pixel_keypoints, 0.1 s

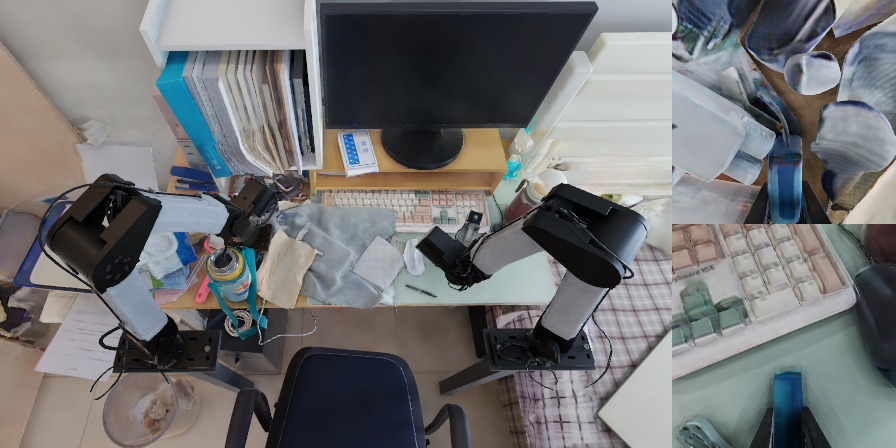R 309 69 961, 30 -15 94, 91 34 -24, 20. L -196 45 957, 4 24 97, 99 14 -7, 21. Camera 895, -1 -48 -88

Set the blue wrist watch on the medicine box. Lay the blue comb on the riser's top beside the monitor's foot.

R629539457621516460633523464 L407490444429509452415506452
